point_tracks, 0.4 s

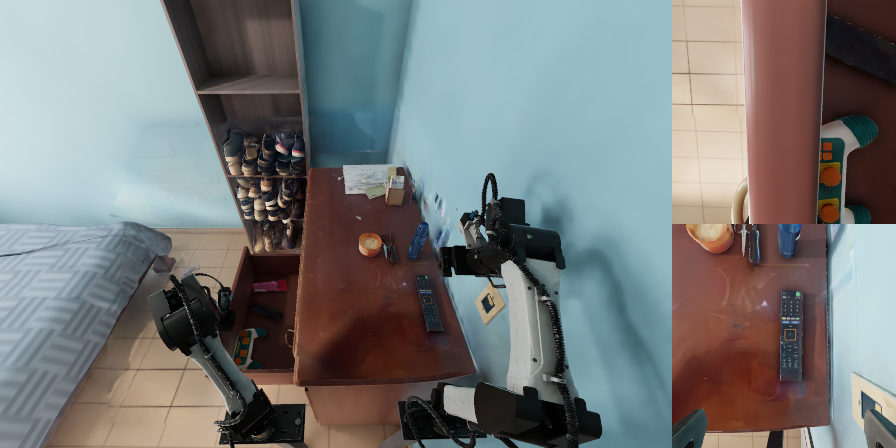R 311 106 642, -1 30 95, 100 2 1, 94. L -397 365 937, 0 47 88, 100 -1 1, 17. Camera 839, 0 -70 -72
0: (487.5, 257.8, 0.528)
1: (437.3, 265.7, 0.642)
2: (482.5, 266.5, 0.642)
10: (213.9, 319.0, 0.831)
11: (232.7, 323.6, 0.937)
12: (222.6, 323.8, 0.936)

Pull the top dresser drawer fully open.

10: (218.8, 319.5, 0.832)
11: (242.2, 324.8, 0.936)
12: (221.5, 325.0, 0.936)
